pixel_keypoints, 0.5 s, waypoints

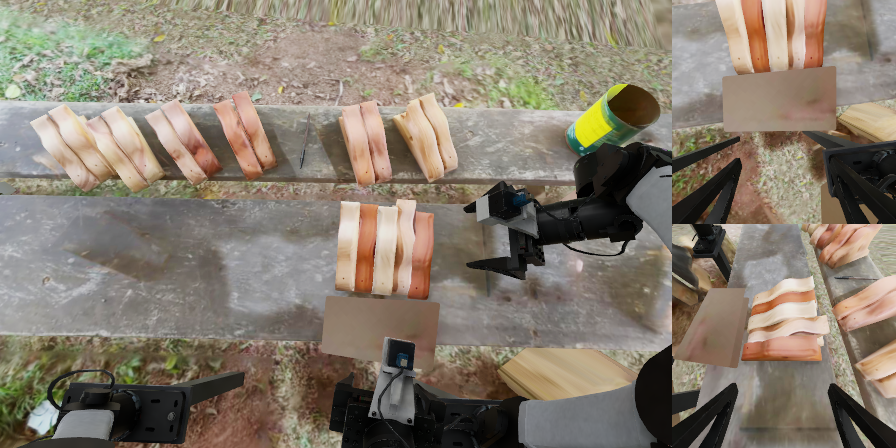R 223 19 540, -73 18 66, 9 -93 35, 93. L 69 233 476, 9 -16 98, 99 15 -7, 91. Camera 630, -1 -35 -94

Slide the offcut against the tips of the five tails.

R723498499639571498635469501 L546822649580743613509723614
